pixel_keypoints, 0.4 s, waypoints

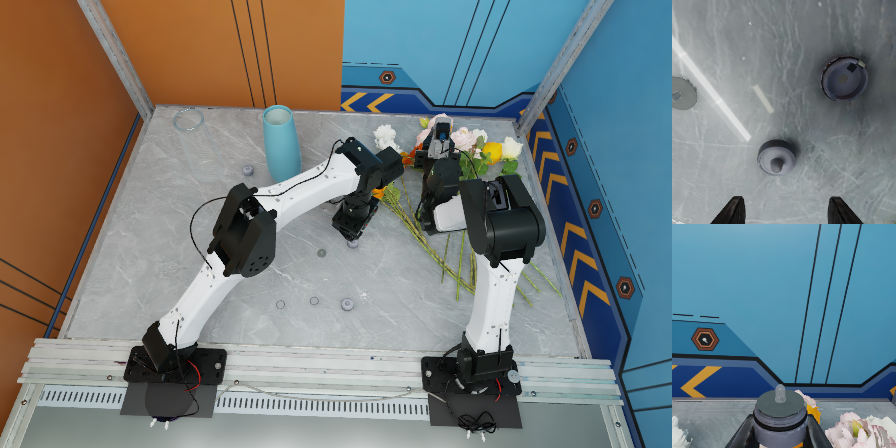R 251 -225 929, 16 -90 40, 98 10 -18, 25. L 43 13 899, -1 51 86, 52 -73 44, 47. Camera 837, 2 -51 -86

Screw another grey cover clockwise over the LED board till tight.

R604420484603355477612356482 L521472504525497505510531501
